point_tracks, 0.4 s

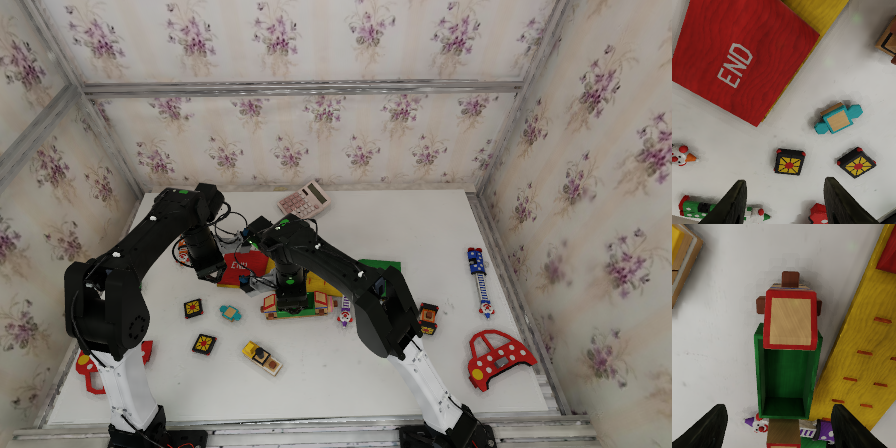R -103 177 873, -2 65 76, -11 -76 64, 75. L -308 117 893, -1 65 76, 48 67 -56, 55. Camera 878, 1 -65 -76
0: (289.7, 269.2, 0.782)
1: (294.3, 314.5, 0.842)
2: (292.8, 279.7, 0.903)
10: (199.2, 241.4, 0.802)
11: (216.9, 282.3, 0.872)
12: (208.3, 259.9, 0.914)

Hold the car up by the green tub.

0: (290.6, 272.0, 0.792)
1: (295.5, 316.7, 0.852)
2: (294.9, 281.9, 0.914)
10: (199.1, 241.5, 0.802)
11: (216.9, 282.4, 0.872)
12: (208.3, 259.9, 0.914)
